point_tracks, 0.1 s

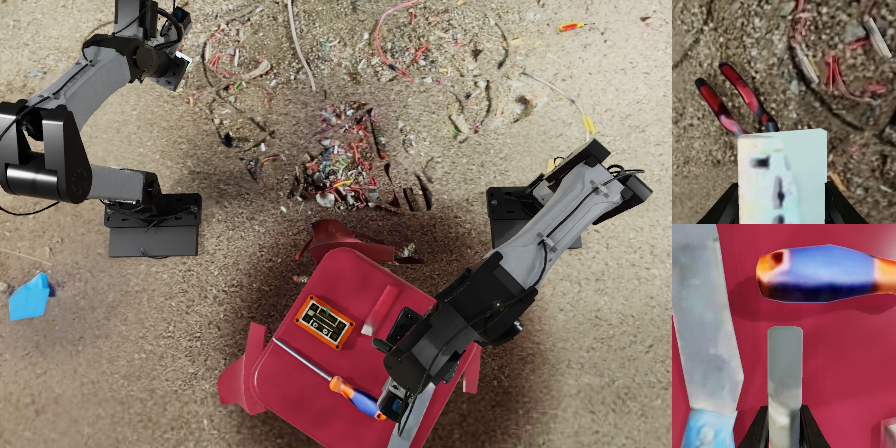R 108 210 749, -21 53 82, -85 -51 11, 20. L -349 -331 1031, 0 -23 97, 86 49 12, 51. Camera 1019, 0 -21 -98
0: (436.0, 334.6, 0.651)
1: (417.8, 368.6, 0.747)
2: (395.1, 354.3, 0.752)
10: (149.0, 61.6, 0.914)
11: (185.6, 75.7, 1.035)
12: (155.0, 57.6, 1.027)

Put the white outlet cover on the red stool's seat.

0: (435.4, 334.6, 0.650)
1: (421.2, 371.1, 0.745)
2: (390.7, 351.8, 0.752)
10: (149.0, 61.5, 0.913)
11: (176.6, 70.1, 1.032)
12: (163.6, 62.4, 1.028)
